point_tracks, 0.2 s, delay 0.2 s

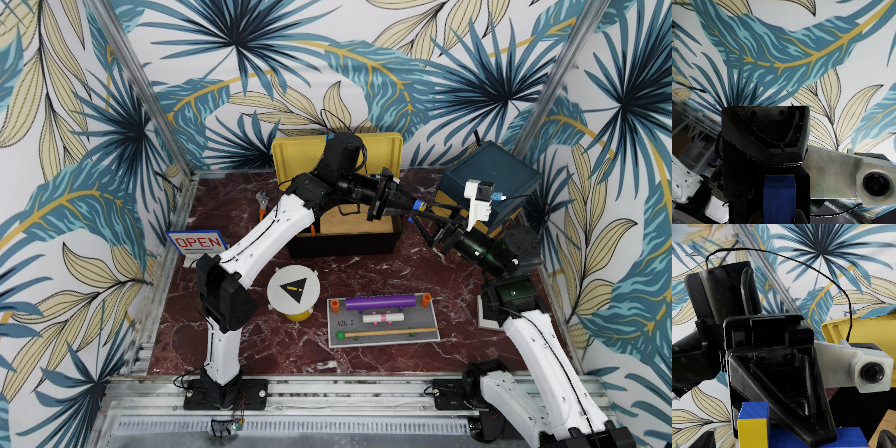R 173 -27 714, -77 -57 28, 50 -28 82, 78. L 163 -37 727, 95 30 -4, 25 -86 -44, 12. Camera 974, -2 -56 -83
0: (475.6, 245.8, 0.681)
1: (414.9, 216.7, 0.674)
2: (429.8, 204.7, 0.754)
10: (359.5, 188.6, 0.732)
11: (418.8, 198.9, 0.720)
12: (413.2, 212.9, 0.734)

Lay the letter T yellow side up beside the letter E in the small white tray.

0: (475.5, 245.7, 0.681)
1: (416.1, 215.6, 0.681)
2: (428.7, 205.4, 0.749)
10: (359.5, 188.5, 0.732)
11: (418.3, 200.2, 0.721)
12: (413.7, 211.6, 0.733)
